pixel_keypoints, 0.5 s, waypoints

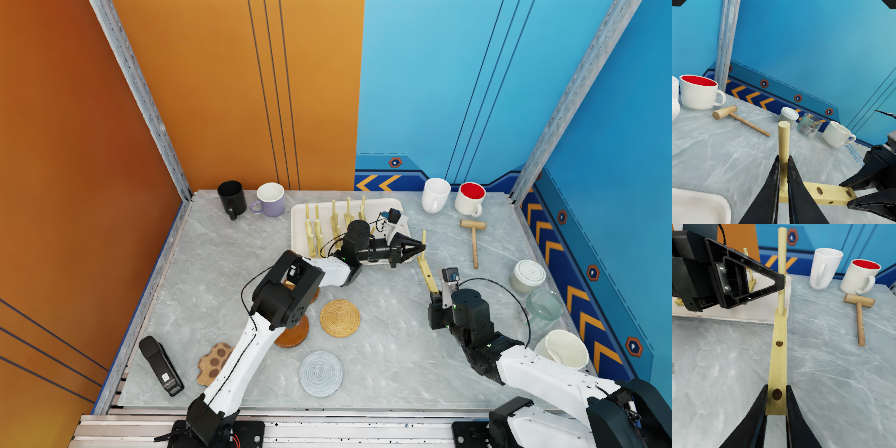R 256 183 882, -14 -31 94, 98 -14 11, 17. L 227 60 933, 100 -7 2, 5 45 -89, 8. Camera 874, 0 -65 -76

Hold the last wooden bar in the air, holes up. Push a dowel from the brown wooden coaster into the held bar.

R622647499597606499604604497 L541541491585541498583533488
